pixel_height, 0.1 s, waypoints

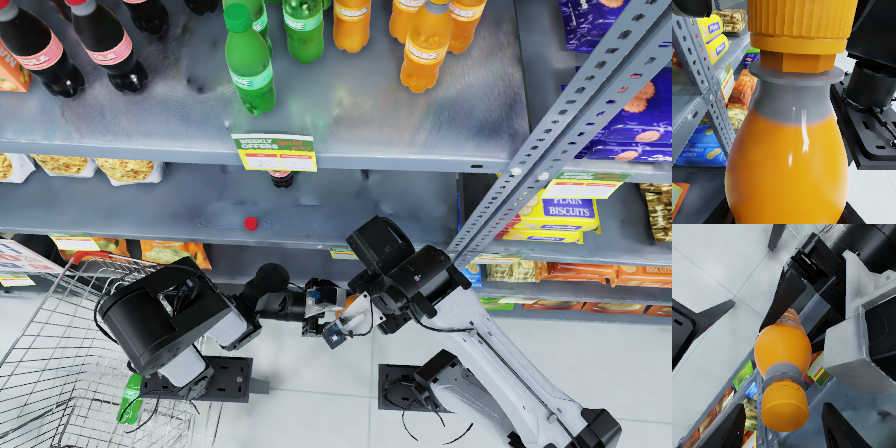R 60 749 156, -19 98 7, -59 -17 79, 53. L 30 847 159, 96 28 -4, -4 -1 -100, 53. Camera 910, 0 93 37, 100 0 0

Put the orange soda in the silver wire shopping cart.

R371303161500500501499 L352312063500501499487
